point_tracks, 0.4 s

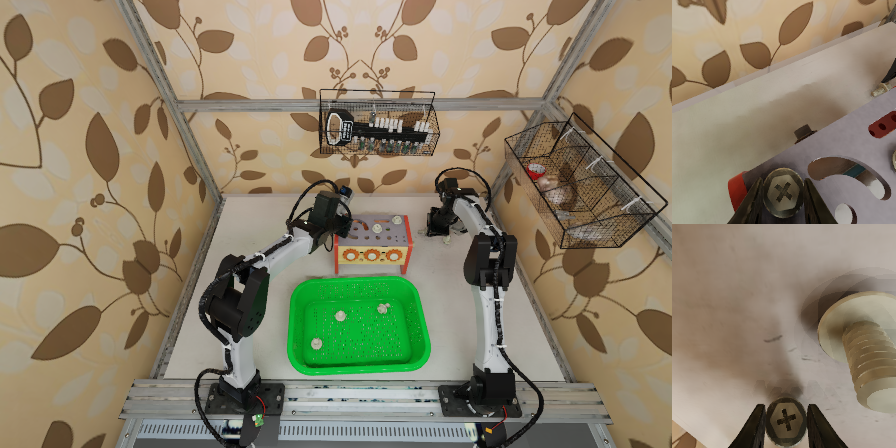R 356 26 1070, -13 44 89, -16 87 -46, 31. L 31 -21 921, 43 -19 89, 86 40 -33, 30. Camera 875, -1 -63 -77
0: (444.5, 216.1, 0.963)
1: (429.8, 225.1, 1.081)
2: (429.7, 236.9, 1.058)
10: (328.9, 224.6, 0.815)
11: (352.0, 220.7, 0.913)
12: (338.7, 214.7, 0.930)

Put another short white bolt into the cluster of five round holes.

0: (447.8, 211.3, 0.937)
1: (432.4, 224.2, 1.049)
2: (432.4, 229.0, 1.040)
10: (328.9, 224.7, 0.816)
11: (353.9, 221.6, 0.912)
12: (337.0, 214.1, 0.933)
